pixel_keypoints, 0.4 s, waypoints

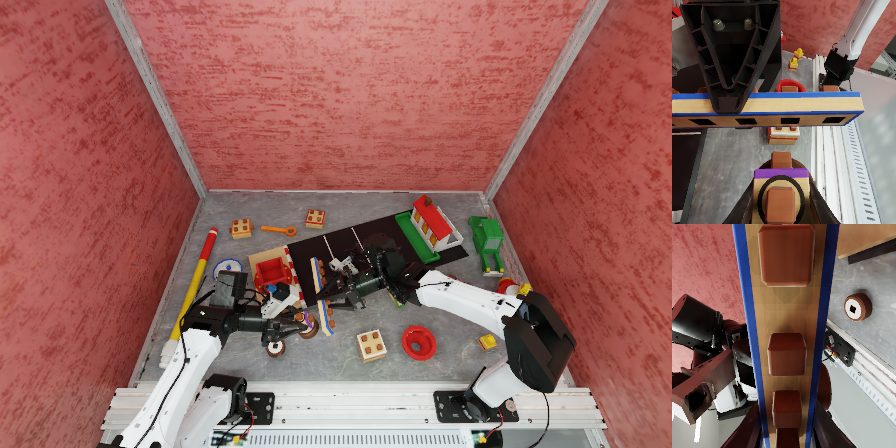R -30 183 730, -92 39 8, 36 70 62, 31. L -80 229 711, 93 17 34, 18 59 -79, 31. Camera 886, 1 -63 -78

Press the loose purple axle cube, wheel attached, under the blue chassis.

R533584502487608517490615490 L417638494468649506468638472
